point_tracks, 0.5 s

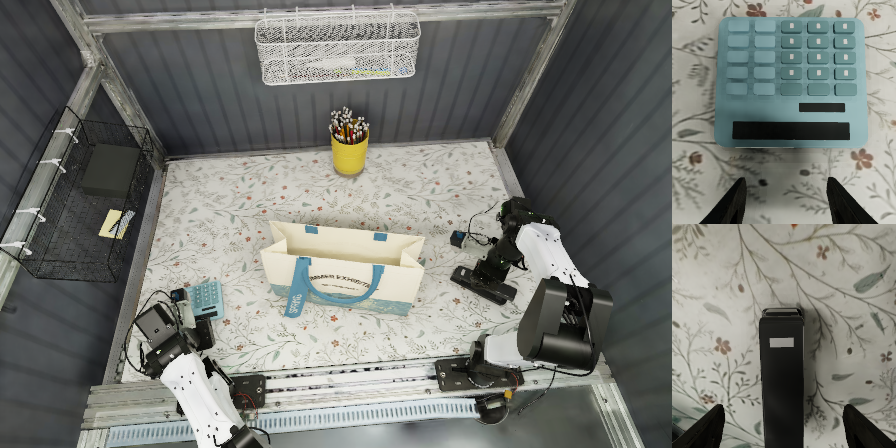R 373 124 943, -9 48 87, 54 -71 45, 79. L -345 265 914, -13 6 99, 96 -23 14, 56. Camera 946, -1 -53 -85
0: (504.9, 253.4, 0.838)
1: (474.7, 287.8, 0.921)
2: (488.9, 258.2, 0.965)
10: (183.1, 343.8, 0.795)
11: (212.2, 327.0, 0.919)
12: (181.0, 335.3, 0.908)

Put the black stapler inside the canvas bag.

0: (504.9, 253.4, 0.838)
1: (474.8, 287.8, 0.921)
2: (488.9, 258.2, 0.965)
10: (183.1, 343.5, 0.796)
11: (212.5, 326.7, 0.920)
12: (181.2, 335.0, 0.910)
